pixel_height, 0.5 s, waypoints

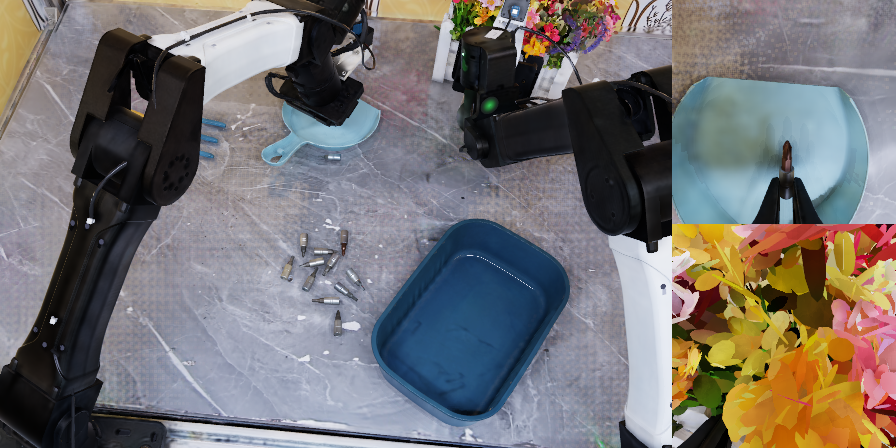R 240 633 690, 34 25 91, 94 1 -35, 67. L -10 694 619, 17 95 27, 83 1 -56, 10. Camera 726, -1 85 53, 100 1 0

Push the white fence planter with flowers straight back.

R497051078494497499499 L332117024500502498490
